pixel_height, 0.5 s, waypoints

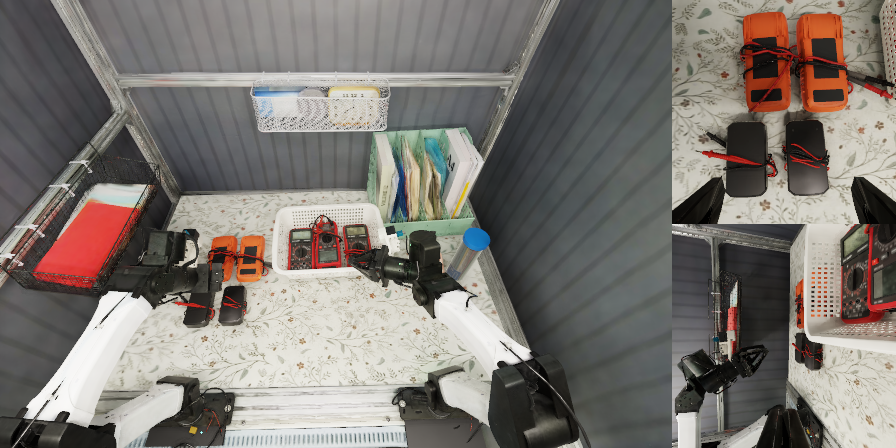R 43 652 407, -90 26 36, 28 96 1, 0. L -347 689 382, -1 86 52, 100 0 3, 85. Camera 873, 0 78 63, 100 0 0

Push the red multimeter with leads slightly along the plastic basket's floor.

R358252185496496446500 L203277184500500500501
